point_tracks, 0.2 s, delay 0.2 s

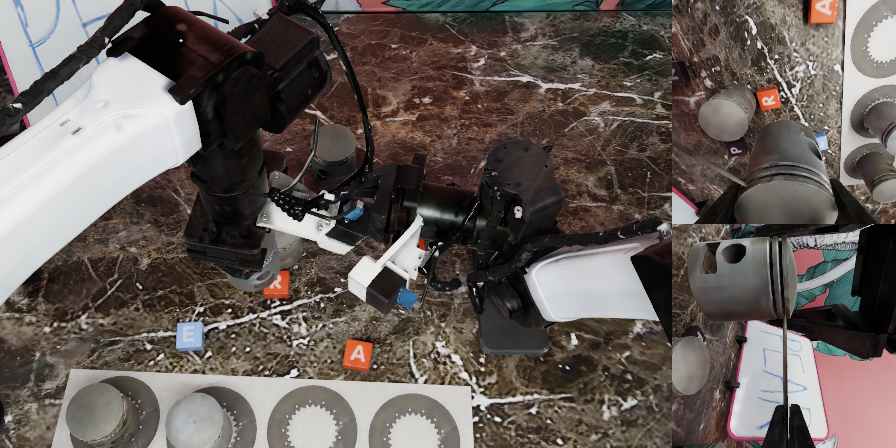R -4 -31 652, -97 -18 13, -1 -54 -84, 2. L -86 18 622, -1 48 88, -19 86 -48, 57. Camera 713, -2 -48 -88
0: (449.8, 215.0, 0.636)
1: (332.6, 199.8, 0.661)
2: (332.2, 187.0, 0.642)
10: (230.5, 174.0, 0.517)
11: (236.8, 277.9, 0.603)
12: (257.1, 208.4, 0.640)

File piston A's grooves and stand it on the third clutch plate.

0: (455.3, 211.1, 0.639)
1: (339.1, 193.0, 0.664)
2: (339.0, 181.4, 0.648)
10: (230.4, 174.8, 0.516)
11: (243.9, 260.1, 0.612)
12: (253.4, 227.0, 0.630)
